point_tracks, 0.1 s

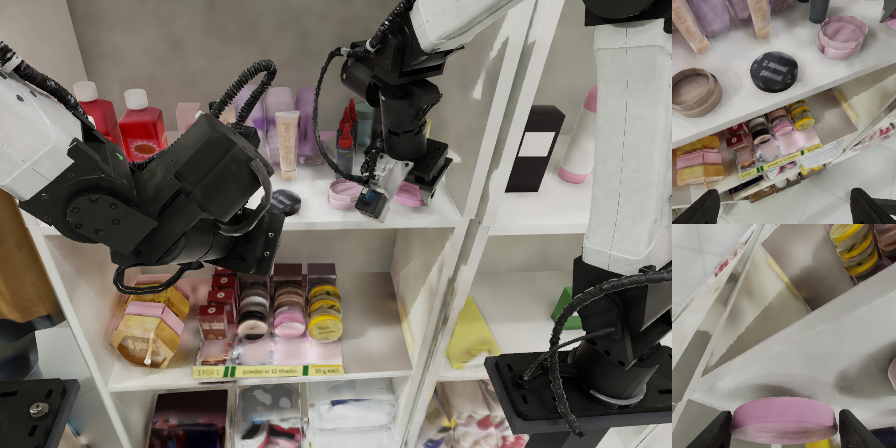R 109 -49 722, 15 62 77, -83 -34 44, 66. L -111 9 571, 18 2 98, 95 25 -18, 79. Camera 421, 5 -80 -60
0: (404.7, 131.1, 0.629)
1: (433.7, 200.7, 0.703)
2: (383.2, 183.1, 0.740)
10: (197.6, 231.3, 0.453)
11: (282.5, 242.2, 0.562)
12: (207.2, 221.7, 0.580)

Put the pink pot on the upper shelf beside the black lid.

0: (399.8, 134.0, 0.642)
1: (427.2, 200.1, 0.720)
2: (379.6, 182.7, 0.754)
10: (178.2, 220.9, 0.434)
11: (275.3, 227.2, 0.539)
12: (198.1, 207.3, 0.561)
